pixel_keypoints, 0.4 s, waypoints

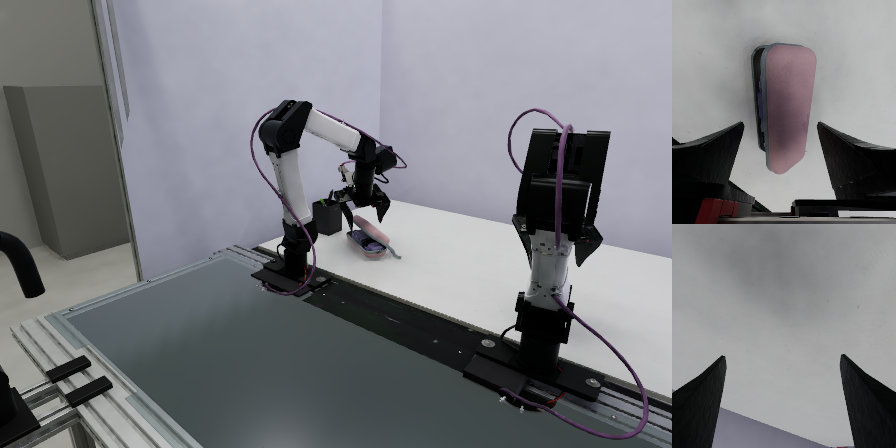R 464 80 895, 11 69 72, -99 13 2, 93. L 87 -7 1279, -4 69 72, 92 -25 29, 93. Camera 511, 0 -94 -34

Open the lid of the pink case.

L525455496548480496514509506
